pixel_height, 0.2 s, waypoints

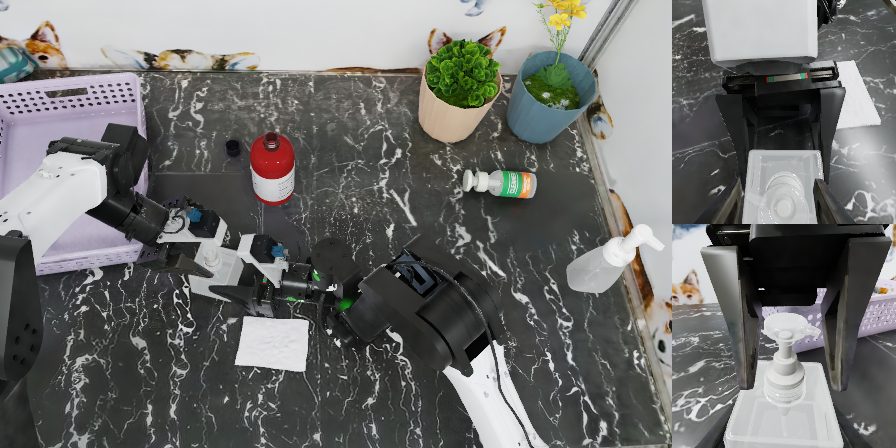R -115 815 334, -99 7 14, 14 0 99, 61. L -129 780 342, 72 68 -16, -24 3 -97, 51. Camera 858, 6 89 46, 100 -7 0

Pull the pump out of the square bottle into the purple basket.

R223270043500500500460 L211259075498499500499
